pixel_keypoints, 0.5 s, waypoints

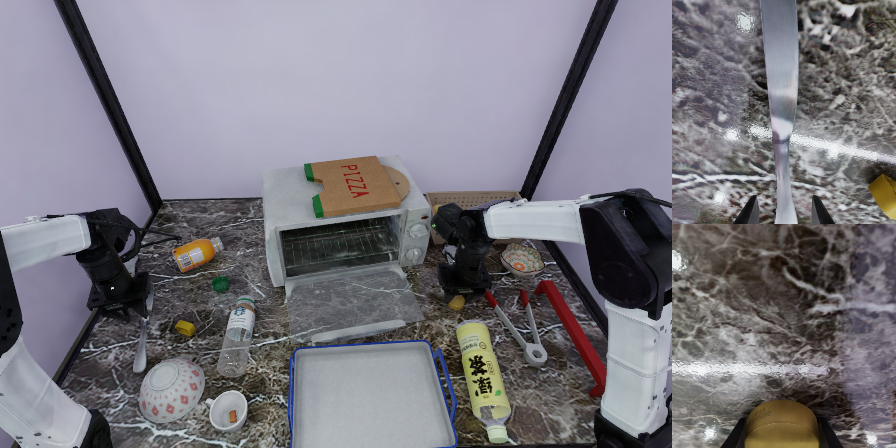R 275 171 816, 3 73 68, 100 -3 -2, 38. L -418 190 748, 0 74 67, 96 -19 21, 30. Camera 684, -2 -75 -66

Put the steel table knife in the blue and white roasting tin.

R631561499615614498624613499 L284598528320646523293656522
